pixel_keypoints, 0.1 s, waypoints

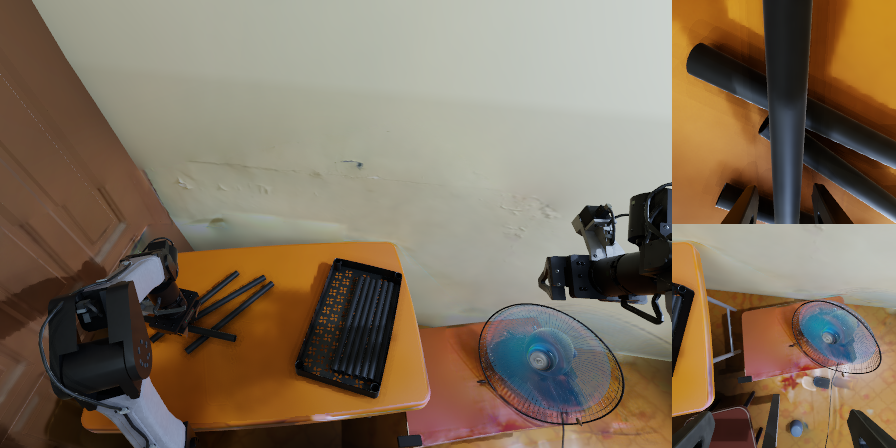R 408 101 607, 3 24 97, 100 4 -5, 92. L -362 248 846, -1 68 73, 23 -71 67, 37. Camera 819, 0 -69 -73

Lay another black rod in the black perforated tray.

R786577500 L335613498353647483349658512
